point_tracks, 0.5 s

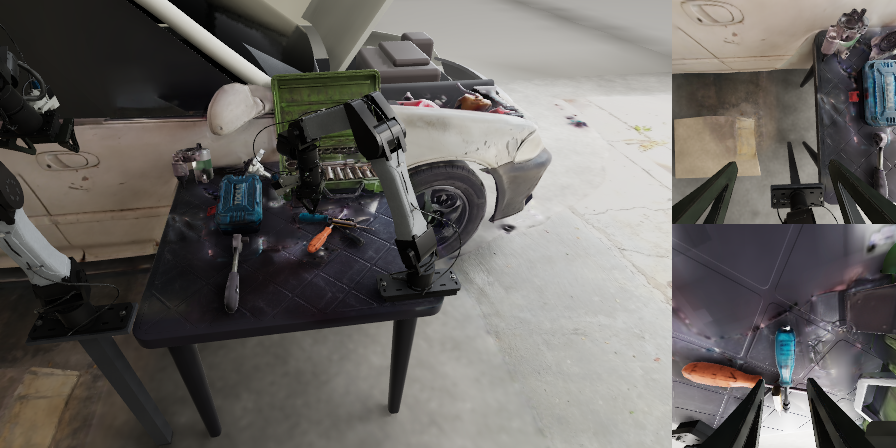R -68 -53 1120, 5 78 62, 15 -62 77, 45. L -649 -173 871, -5 42 91, 99 -8 9, 92. Camera 730, 0 -77 -64
0: (309.2, 170.8, 1.046)
1: (310.9, 212.6, 1.095)
2: (315.3, 199.8, 1.145)
10: (16.9, 112.9, 0.763)
11: (79.8, 147.3, 0.876)
12: (28.2, 150.3, 0.866)

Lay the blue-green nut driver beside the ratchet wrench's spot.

0: (309.8, 179.3, 1.063)
1: (312.1, 220.3, 1.112)
2: (316.5, 207.2, 1.162)
10: (16.8, 112.8, 0.763)
11: (79.8, 147.2, 0.876)
12: (28.2, 150.2, 0.866)
